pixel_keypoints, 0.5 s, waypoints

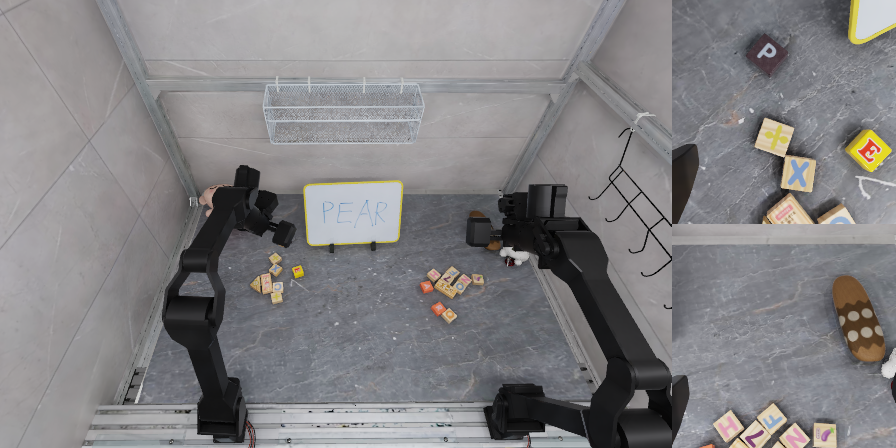R 373 9 760, -1 -13 99, 100 1 1, 86. L -183 26 904, 17 31 94, 91 31 -27, 86. Camera 864, 1 -64 -76

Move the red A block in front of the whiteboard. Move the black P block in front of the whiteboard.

R631520602592550570633549574 L417494500
